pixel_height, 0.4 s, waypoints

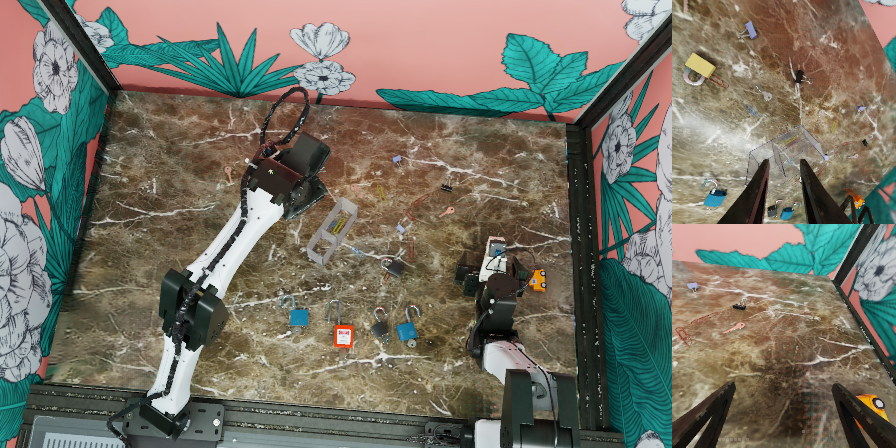R 332 1165 289, 19 52 83, 98 -11 -16, 97. L -58 1092 400, 14 96 24, 81 -25 53, 31. Camera 1226, 0 95 30, 100 0 0

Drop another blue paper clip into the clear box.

R489259062500500500500 L292201069478425495501
